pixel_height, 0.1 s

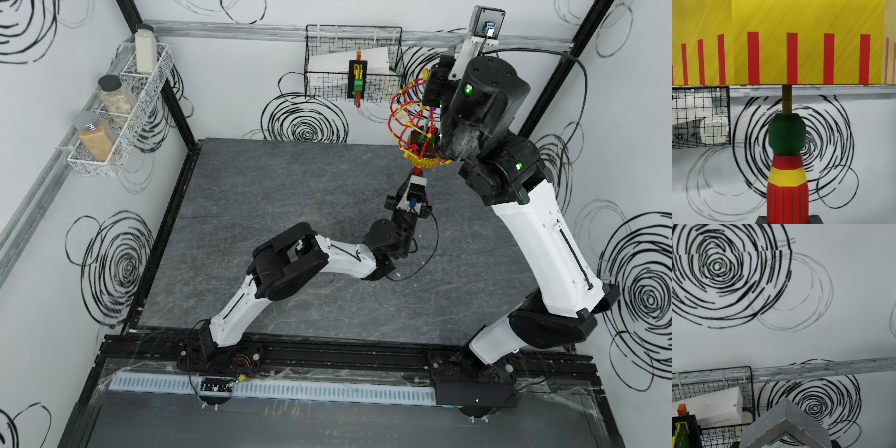R 203 323 534, 16 -7 99, 99 4 -16, 35. L 192 626 548, 26 -37 89, 96 4 -27, 17. Camera 930, 1 84 55, 100 -1 0

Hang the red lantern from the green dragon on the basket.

R459057599496507496465 L416179288499495500483
